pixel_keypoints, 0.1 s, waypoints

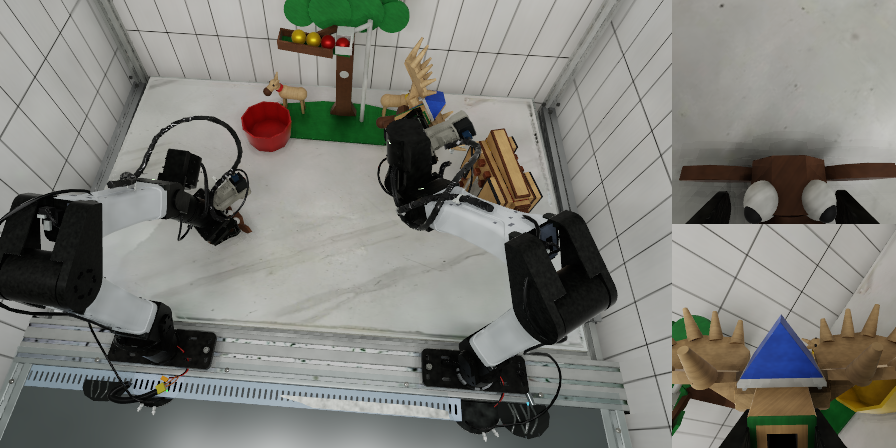R 165 -207 807, 29 -74 60, 49 66 57, 31. L -248 -4 929, 32 19 93, 65 67 -36, 64. Camera 847, 1 -48 -88

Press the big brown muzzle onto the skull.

R572402500581337511584350489 L359483504401519505382485502
